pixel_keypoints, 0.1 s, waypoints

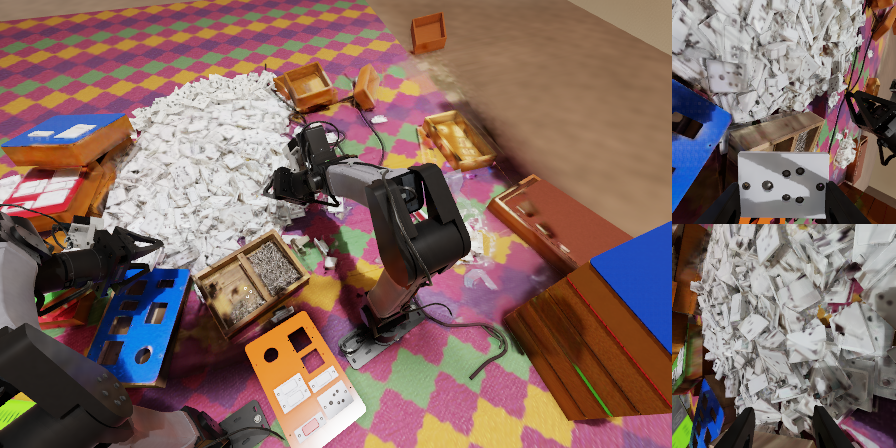R -149 -75 759, -73 13 67, 68 14 72, 43. L -355 60 595, 44 -8 89, 53 -78 -33, 57. Camera 707, 0 -57 -82

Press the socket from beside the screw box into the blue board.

R476447503444475532464476512 L224591470307564499285590479
